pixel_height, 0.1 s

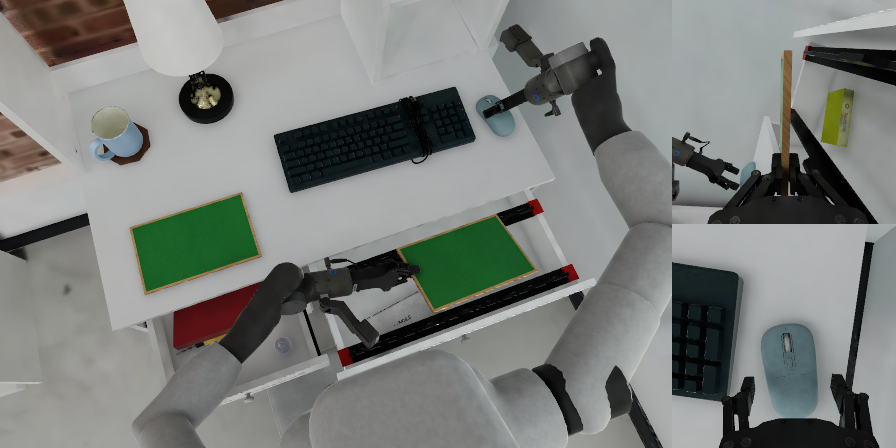R 376 977 603, -15 94 30, 89 0 46, 72. L 162 988 225, 98 13 18, -7 96 -28, 6. Camera 1028, 0 95 31, 100 0 0

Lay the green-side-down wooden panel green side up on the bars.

R502107051500500500501 L420271033510503505494
